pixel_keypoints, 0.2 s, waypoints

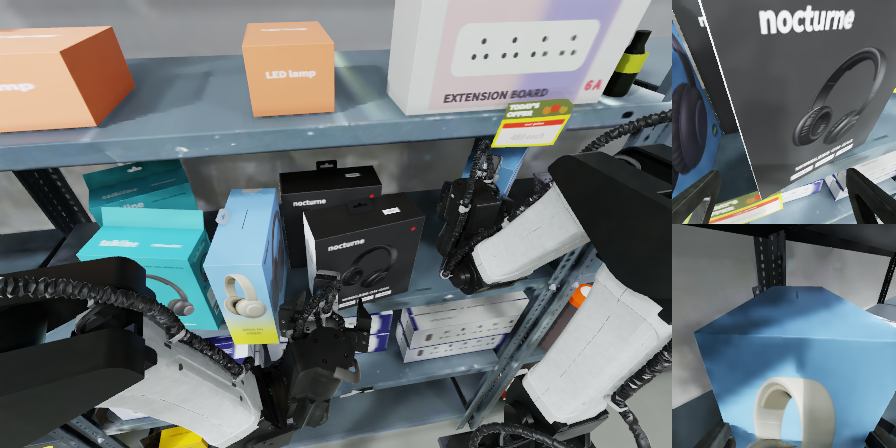R 286 -63 631, 52 -52 67, 85 34 -39, 77. L -9 133 546, 15 -50 86, 99 11 -11, 94. Camera 547, 0 -76 -65

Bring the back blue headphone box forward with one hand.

R629531461622470467667491470 L481705500526622500464608499
